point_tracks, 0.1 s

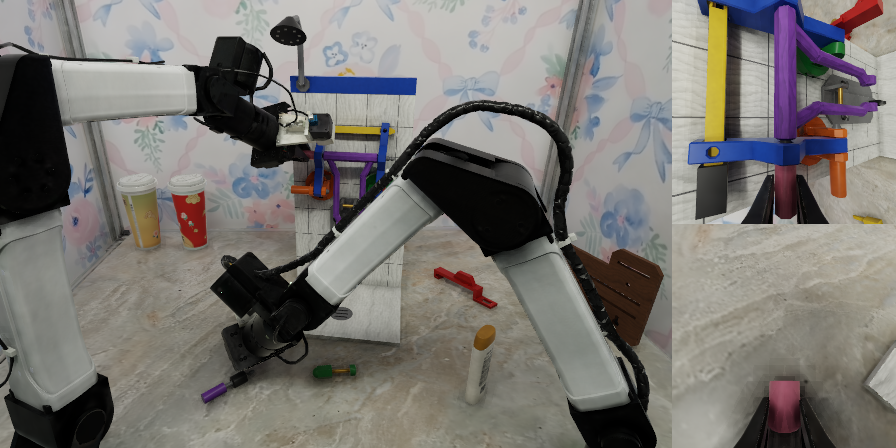R -149 206 700, -42 42 80, 81 -23 54, 20. L -60 -127 746, 57 21 79, -9 98 -20, 14. Camera 484, 1 -92 -40
0: (268.0, 332.2, 0.603)
1: (235.7, 352.0, 0.689)
2: (258.0, 342.5, 0.711)
10: (253.3, 126.1, 0.651)
11: (301.4, 161.9, 0.743)
12: (303.4, 143.7, 0.750)

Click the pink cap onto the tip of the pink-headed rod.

0: (269.6, 312.7, 0.590)
1: (240.6, 334.5, 0.679)
2: (256.8, 327.5, 0.695)
10: (253.3, 126.1, 0.651)
11: (301.8, 158.1, 0.744)
12: (303.0, 147.5, 0.748)
